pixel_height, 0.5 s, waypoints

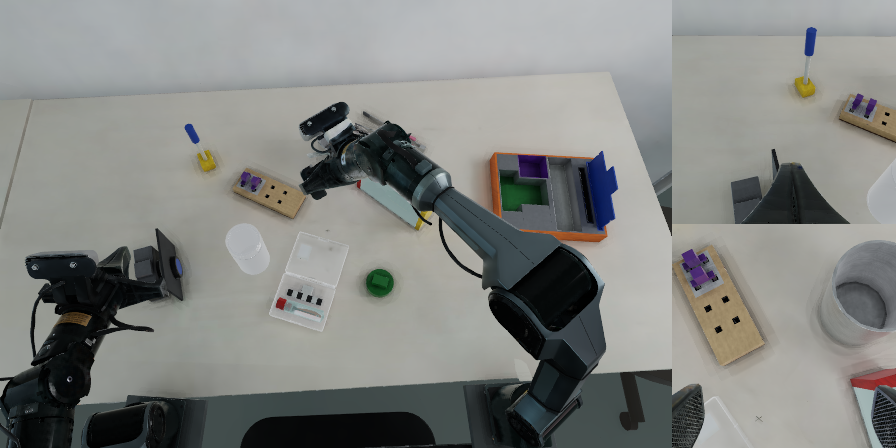R -11 689 397, -31 87 39, 82 4 57, 91. L -323 627 213, -2 51 86, 100 1 2, 0. Camera 860, -1 92 39, 100 1 0

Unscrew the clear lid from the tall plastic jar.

R245239156504482500501 L123256233
